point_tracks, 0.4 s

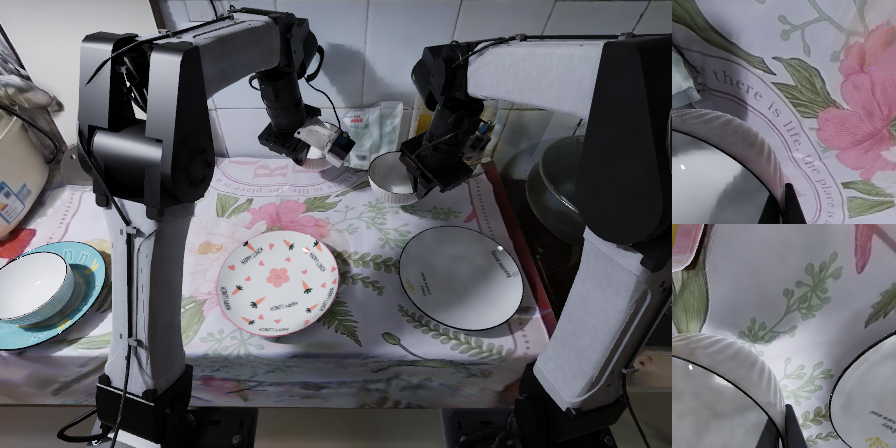R 146 -54 640, -9 53 84, 56 73 -40, 5. L -68 -121 688, 10 51 86, -50 77 -40, 5. Camera 544, -1 -64 -77
0: (444.3, 142.6, 0.539)
1: (416.1, 187.5, 0.645)
2: (425.7, 197.6, 0.635)
10: (285.8, 109.0, 0.586)
11: (295.8, 163.7, 0.683)
12: (303.1, 154.3, 0.693)

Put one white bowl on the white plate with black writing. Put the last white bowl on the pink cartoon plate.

0: (443.6, 142.4, 0.540)
1: (416.4, 187.9, 0.646)
2: (424.2, 196.2, 0.637)
10: (286.2, 111.7, 0.590)
11: (296.7, 165.1, 0.688)
12: (302.5, 157.7, 0.696)
